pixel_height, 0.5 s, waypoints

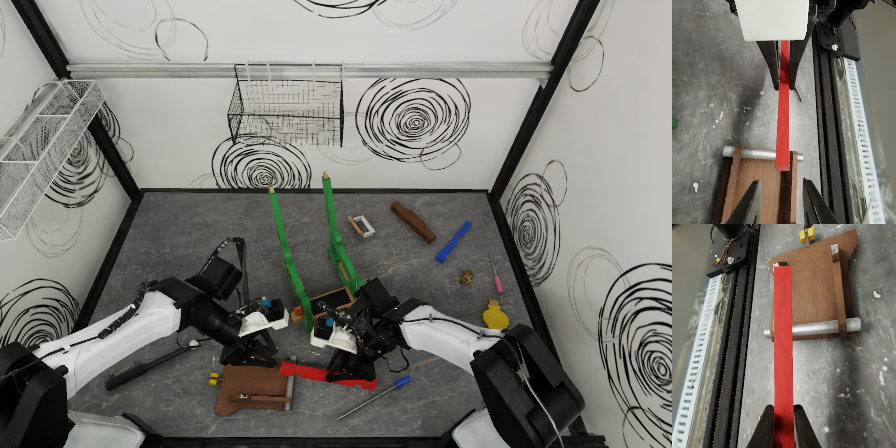R -1 813 273, -72 64 -28, -2 39 92, 12. L -124 763 290, 71 67 -23, 2 -35 -94, 31. Camera 897, 1 77 64, 100 -1 0

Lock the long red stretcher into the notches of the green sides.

R331373085500500501488 L271357132499500501501
